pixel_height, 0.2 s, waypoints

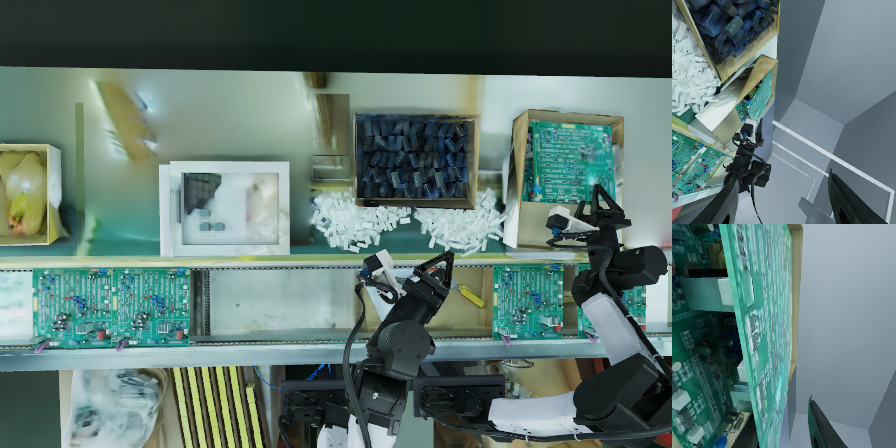R 618 805 55, 3 29 96, 4 -96 29, 30. L 221 639 -85, 64 35 69, -9 -85 52, 62. Camera 896, 5 100 -2, 100 -5 0

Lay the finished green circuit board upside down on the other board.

R596190096495502498524 L443267256500500500501
